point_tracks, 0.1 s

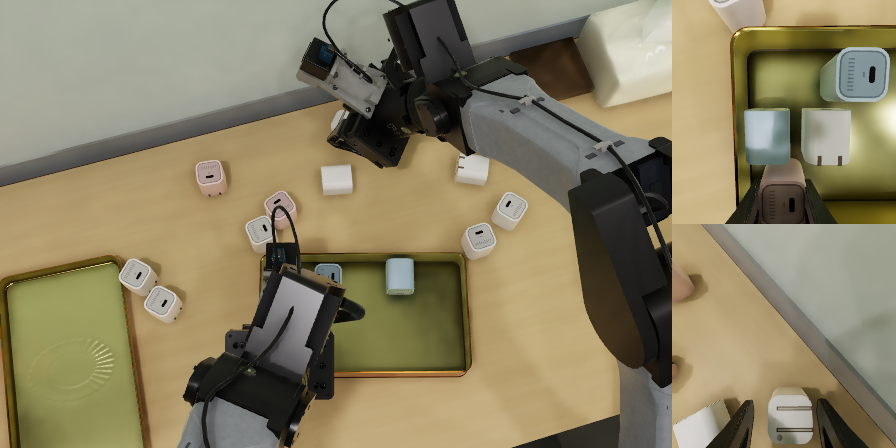R 11 -116 885, -57 3 82, 39 -87 30, 47. L -53 130 803, 0 -3 100, 100 0 0, 29. Camera 838, 0 -32 -95
0: (412.9, 107.6, 0.787)
1: (333.7, 147.7, 0.875)
2: (356.3, 99.4, 0.895)
10: (276.8, 373.1, 0.683)
11: (309.4, 347.7, 0.803)
12: (262.4, 347.7, 0.803)

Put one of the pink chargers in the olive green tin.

0: (412.4, 108.6, 0.791)
1: (334.7, 146.9, 0.881)
2: (357.2, 100.1, 0.900)
10: (276.9, 367.6, 0.678)
11: (317.9, 340.6, 0.798)
12: (256.3, 340.6, 0.798)
